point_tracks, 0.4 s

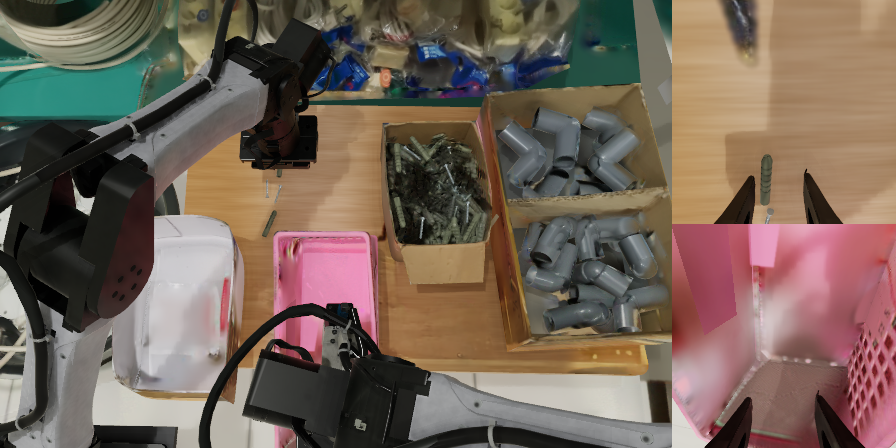R -3 222 618, -15 36 92, 99 0 16, 42. L -73 -90 796, 4 25 97, 100 0 -4, 33. Camera 729, 0 -35 -94
0: (351.6, 415.0, 0.508)
1: (305.8, 419.9, 0.613)
2: (359.8, 416.8, 0.623)
10: (274.1, 127.7, 0.680)
11: (304.0, 162.4, 0.795)
12: (268.2, 162.6, 0.797)

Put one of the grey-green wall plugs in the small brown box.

0: (351.7, 415.2, 0.508)
1: (306.0, 420.2, 0.613)
2: (359.7, 417.1, 0.623)
10: (269.1, 131.5, 0.687)
11: (285.6, 166.8, 0.802)
12: (272.1, 166.6, 0.803)
